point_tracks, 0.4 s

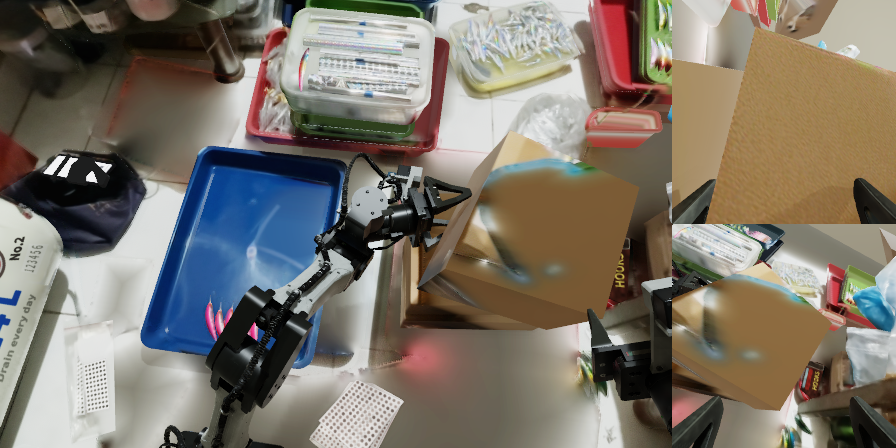R 351 102 525, 7 -62 78, 93 -24 -27, 90. L 218 -24 799, 98 -17 7, -4 -56 -83, 94. Camera 950, 0 -40 -92
0: (693.6, 408.6, 0.432)
1: (585.9, 320.1, 0.540)
2: (690.6, 302.7, 0.510)
10: (392.7, 222.0, 0.791)
11: (464.8, 190.5, 0.752)
12: (452.8, 228.2, 0.847)

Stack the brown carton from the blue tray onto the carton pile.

0: (693.5, 408.6, 0.432)
1: (585.8, 320.1, 0.540)
2: (690.7, 302.8, 0.510)
10: (387.1, 228.6, 0.792)
11: (461.9, 205.7, 0.764)
12: (441.1, 238.2, 0.861)
